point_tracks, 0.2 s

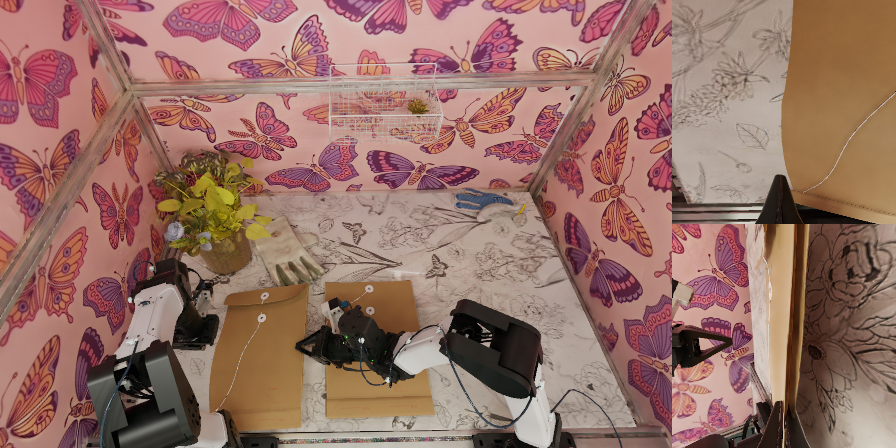R -80 285 858, -88 12 45, 44 57 70, 4. L -303 275 837, 2 65 76, 100 0 -2, 0. Camera 904, -2 -63 -78
0: (348.1, 347.9, 0.804)
1: (299.1, 344.7, 0.850)
2: (304.2, 348.2, 0.866)
10: (185.2, 321.3, 0.746)
11: (206.9, 345.3, 0.837)
12: (198.1, 345.2, 0.837)

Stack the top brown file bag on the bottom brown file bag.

0: (350.4, 349.0, 0.807)
1: (302.2, 346.9, 0.855)
2: (306.6, 349.8, 0.869)
10: (182.4, 317.9, 0.733)
11: (204.6, 342.1, 0.824)
12: (195.8, 341.9, 0.825)
